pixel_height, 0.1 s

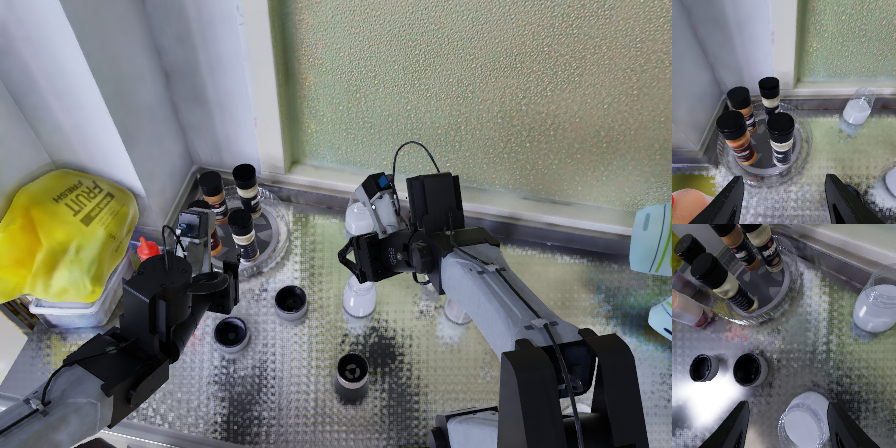R 35 674 449, -57 69 44, 79 33 51, 57. L -173 627 418, 18 35 92, 98 1 -19, 59. Camera 805, 0 80 60, 100 0 0

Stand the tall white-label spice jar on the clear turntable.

R376243154509517499501 L205238228513500496501
